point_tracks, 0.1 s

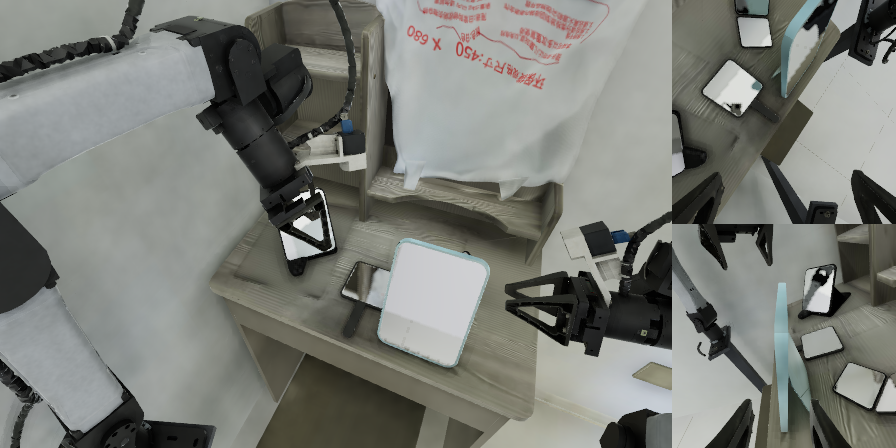R 241 100 465, -91 -10 40, 41 -33 85, 41. L -26 3 473, 50 74 45, 20 41 -89, 92. Camera 555, -4 -71 -71
0: (626.1, 317.1, 0.418)
1: (515.9, 310.6, 0.439)
2: (514.4, 287.4, 0.491)
10: (265.6, 153.2, 0.419)
11: (323.9, 245.4, 0.423)
12: (311.7, 211.0, 0.523)

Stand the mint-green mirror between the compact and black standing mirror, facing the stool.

0: (613.4, 311.7, 0.423)
1: (505.1, 306.1, 0.445)
2: (504.7, 283.1, 0.495)
10: (265.6, 153.2, 0.419)
11: (324.0, 245.6, 0.423)
12: (311.7, 210.9, 0.524)
